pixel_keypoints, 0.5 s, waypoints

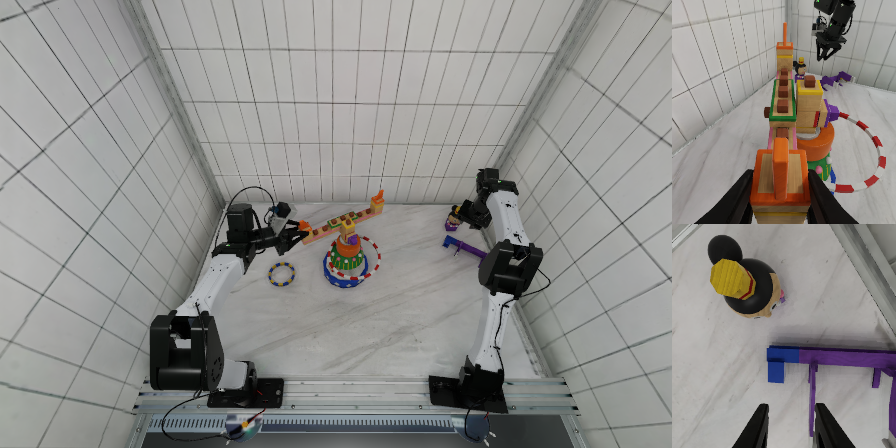R 477 -2 988, 8 39 92, 82 49 -29, 30. L -98 17 795, 85 -19 50, 47 69 -55, 31. Camera 893, 0 -65 -76

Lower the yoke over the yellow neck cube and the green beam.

R641487522623511511634518512 L427522500469512511466505490
